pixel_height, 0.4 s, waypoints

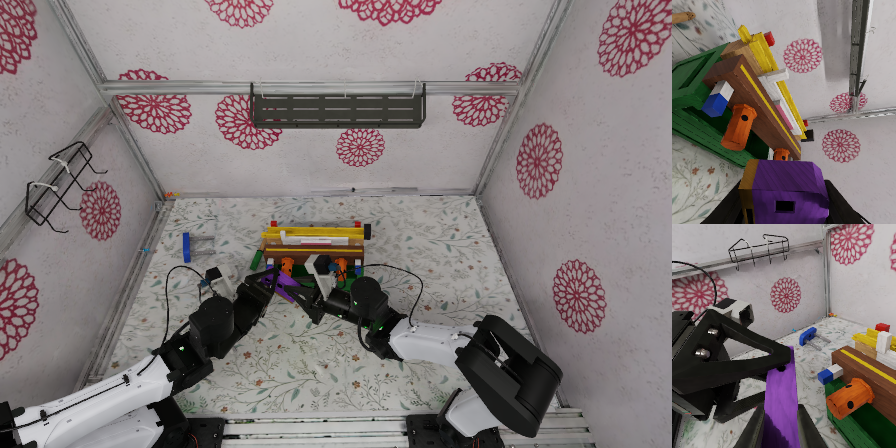R -102 660 372, -91 4 41, 41 21 89, 22. L -153 664 389, 42 22 88, 35 -93 6, 53. Camera 881, -1 77 64, 100 1 0

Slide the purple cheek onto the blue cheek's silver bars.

R293285221501500500478 L270280217500500500514
